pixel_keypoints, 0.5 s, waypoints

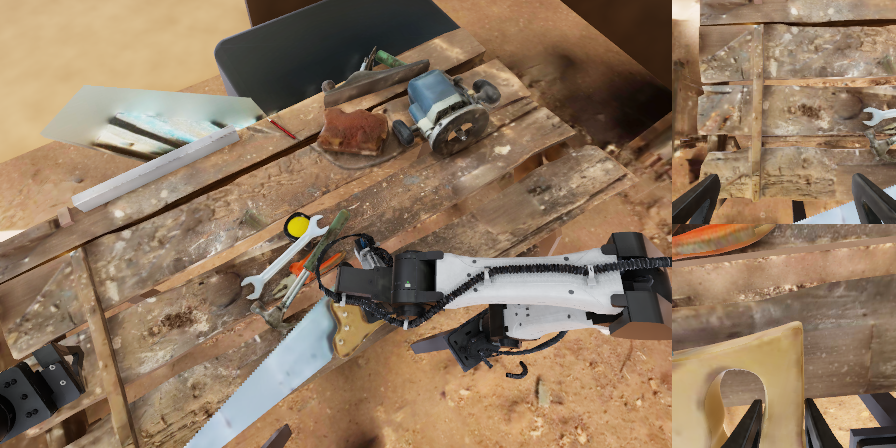R 86 147 689, -6 24 97, 91 -38 16, 30. L -373 187 425, -24 -7 97, 87 -45 19, 94. Camera 784, 0 -38 -92

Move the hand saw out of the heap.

R569628561545626554554622548
